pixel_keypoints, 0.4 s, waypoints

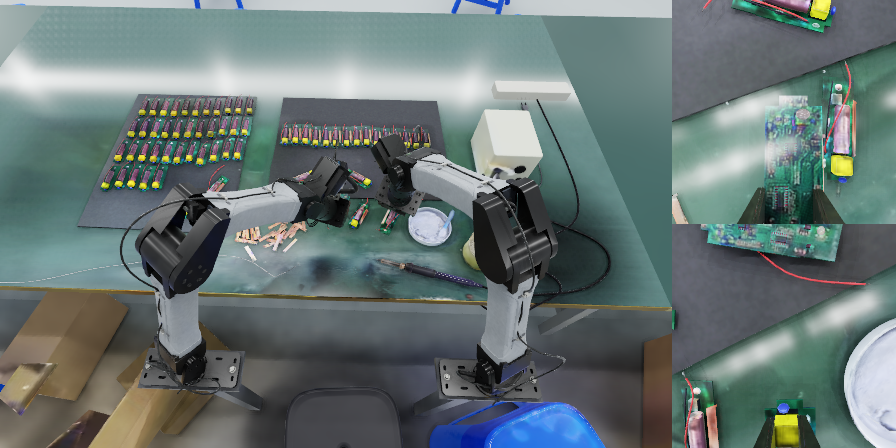R 153 -46 938, 6 24 97, 90 42 -16, 14. L -1 -32 927, 28 4 96, 91 30 -28, 27. Camera 836, 0 -52 -86

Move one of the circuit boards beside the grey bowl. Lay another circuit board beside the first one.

R553448500544468500554474501 L463449444502462427489460437
